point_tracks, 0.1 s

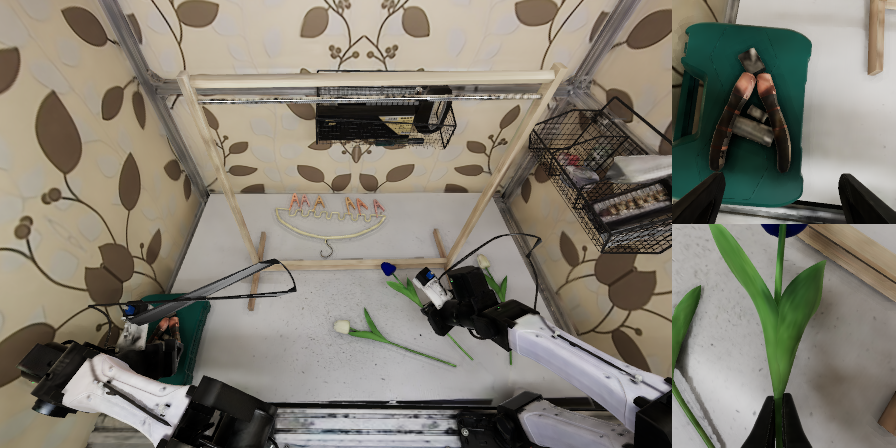R 235 223 762, -35 20 92, 79 -46 40, 5. L -384 275 632, -4 15 99, 99 -9 5, 85. Camera 802, 0 -64 -77
0: (460.1, 313.3, 0.652)
1: (423.1, 312.5, 0.757)
2: (429.3, 307.0, 0.767)
10: (119.5, 371.0, 0.513)
11: (182.7, 348.7, 0.634)
12: (132.9, 354.4, 0.629)

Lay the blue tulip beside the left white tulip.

0: (459.9, 312.0, 0.650)
1: (423.1, 310.3, 0.756)
2: (428.3, 305.8, 0.764)
10: (119.4, 370.9, 0.513)
11: (182.8, 348.7, 0.634)
12: (132.8, 354.4, 0.629)
